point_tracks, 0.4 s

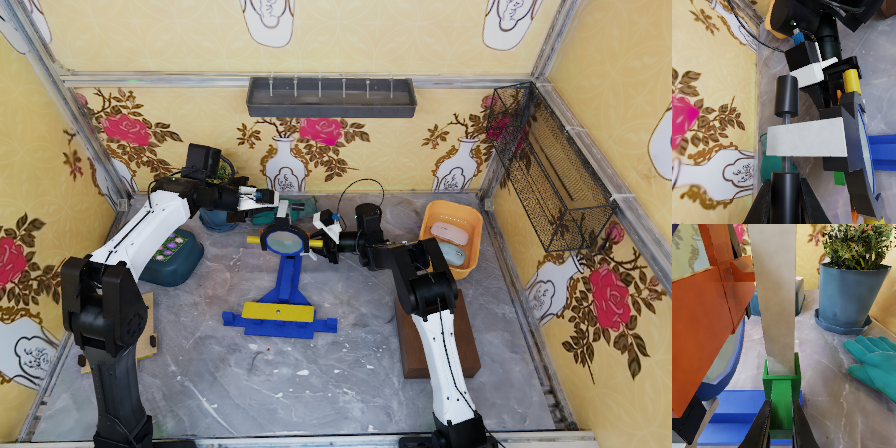R -81 52 1025, -99 4 15, 7 -76 65, 14. L -162 -45 910, 71 10 70, -5 100 -9, 19. Camera 902, 1 -65 -76
0: (350.4, 241.8, 1.007)
1: (305.1, 248.4, 1.014)
2: (306.6, 238.3, 1.036)
10: (221.5, 197.8, 0.827)
11: (267.4, 213.2, 0.908)
12: (268.5, 196.9, 0.912)

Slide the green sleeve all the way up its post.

0: (350.5, 240.3, 1.005)
1: (305.0, 245.9, 1.012)
2: (306.2, 237.3, 1.030)
10: (221.5, 197.7, 0.827)
11: (267.4, 211.8, 0.909)
12: (268.3, 198.1, 0.912)
